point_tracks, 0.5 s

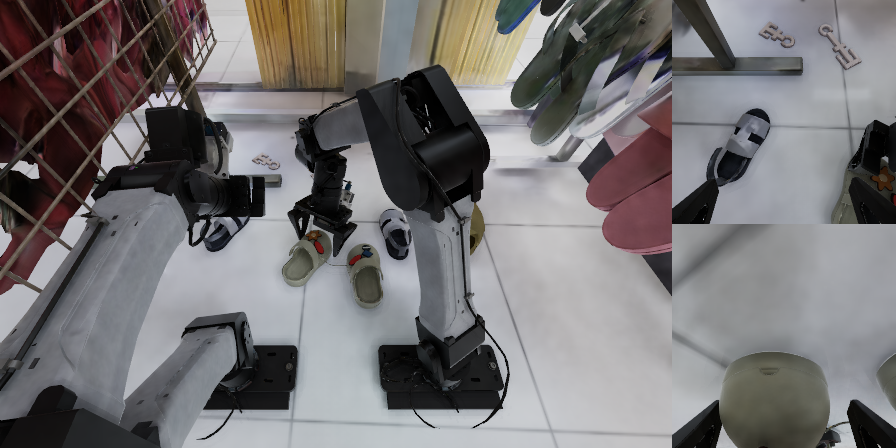R -37 40 638, -16 84 53, 85 39 -35, 87. L -187 -49 548, 1 -6 100, 100 0 -1, 95. Camera 561, -1 -61 -79
0: (326.7, 193.0, 0.575)
1: (298.7, 232.7, 0.657)
2: (340.0, 252.9, 0.620)
10: (206.1, 195.4, 0.428)
11: (265.9, 197.7, 0.547)
12: (204.4, 198.0, 0.548)

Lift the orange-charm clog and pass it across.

0: (325.0, 196.9, 0.582)
1: (296.5, 234.8, 0.664)
2: (337.8, 255.4, 0.628)
10: (206.1, 195.6, 0.428)
11: (265.9, 197.8, 0.547)
12: (204.4, 198.0, 0.548)
